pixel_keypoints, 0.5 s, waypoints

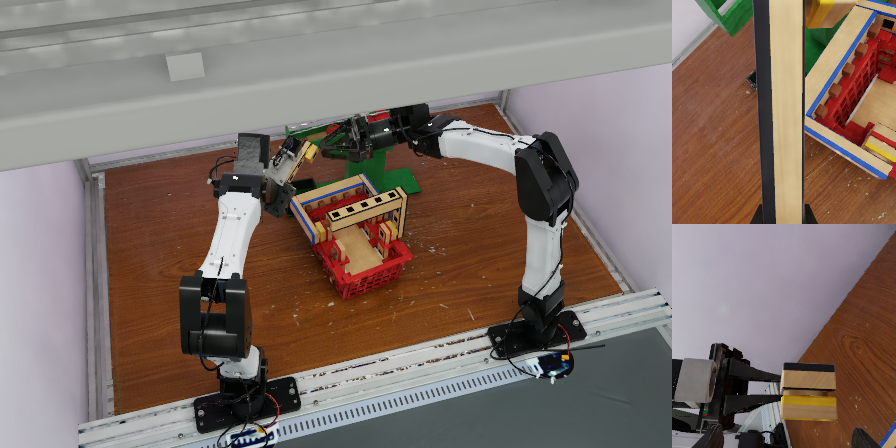R -18 -154 1311, -97 25 2, 6 13 99, 71. L -119 -66 1302, 18 -4 98, 85 50 -14, 15. Camera 1164, 1 -67 -74

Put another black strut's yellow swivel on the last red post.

R532375509472387509479406512 L424451500446455501437448499
